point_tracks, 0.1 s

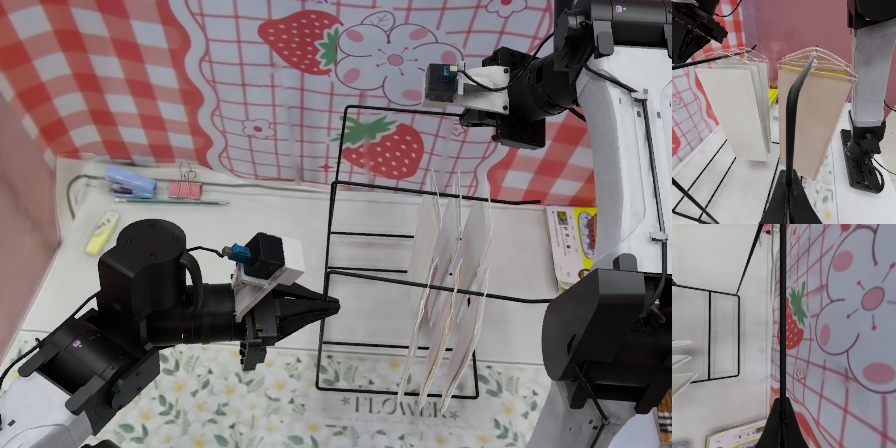R 162 -126 705, -43 11 89, 6 -99 15, 3. L -9 85 602, 96 -2 27, 17 81 -56, 4. Camera 803, 0 -56 -83
0: (544.9, 87.5, 0.597)
1: (469.8, 128.6, 0.703)
2: (470.2, 110.2, 0.706)
10: (208.1, 313.5, 0.569)
11: (329.0, 317.1, 0.595)
12: (325.3, 296.7, 0.608)

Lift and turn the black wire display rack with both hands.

0: (567.1, 93.9, 0.571)
1: (492.9, 132.5, 0.681)
2: (496.4, 116.8, 0.685)
10: (192.5, 296.8, 0.587)
11: (309.5, 296.4, 0.618)
12: (306.2, 279.8, 0.629)
